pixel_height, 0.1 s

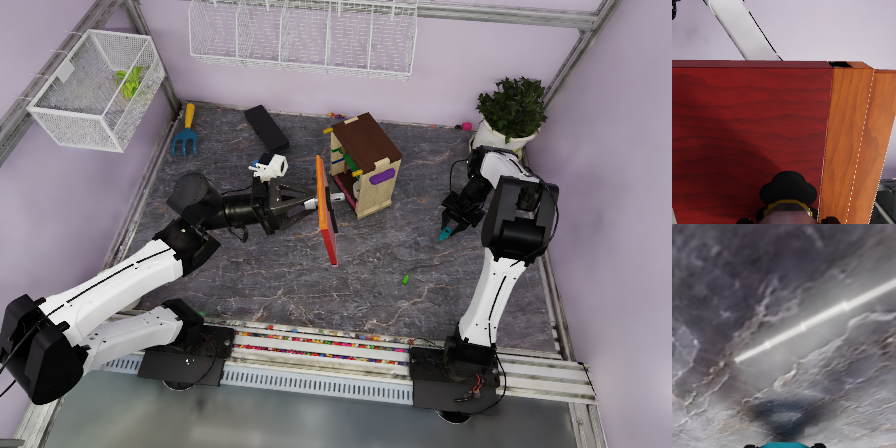R 330 864 487, -20 96 -19, 76 4 -65, 21. L -35 538 357, 99 -14 8, -14 -99 0, 28. Camera 888, 2 87 50, 100 -2 0

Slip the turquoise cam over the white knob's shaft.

R447217064518478508479 L309201350500500500472
